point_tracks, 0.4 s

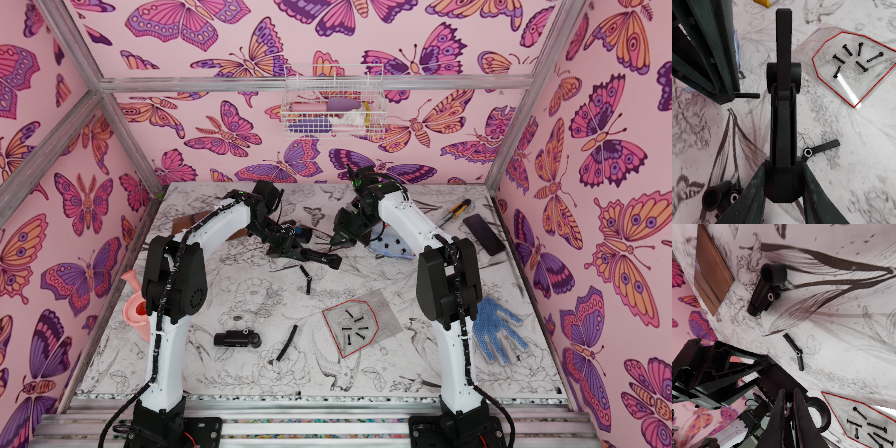R -3 47 933, -59 47 66, 78 53 32, 7. L -84 80 949, 71 53 47, -33 84 -43, 30. Camera 884, -1 -62 -78
0: (363.6, 219.9, 0.854)
1: (330.7, 239.0, 0.929)
2: (338.6, 244.3, 0.937)
10: (269.3, 230.7, 0.892)
11: (301.2, 261.9, 0.938)
12: (308.2, 245.7, 0.959)

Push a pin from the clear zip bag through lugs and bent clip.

0: (362.9, 218.6, 0.850)
1: (330.4, 237.9, 0.925)
2: (336.2, 241.8, 0.932)
10: (269.4, 230.6, 0.892)
11: (303.4, 257.0, 0.944)
12: (306.1, 250.5, 0.953)
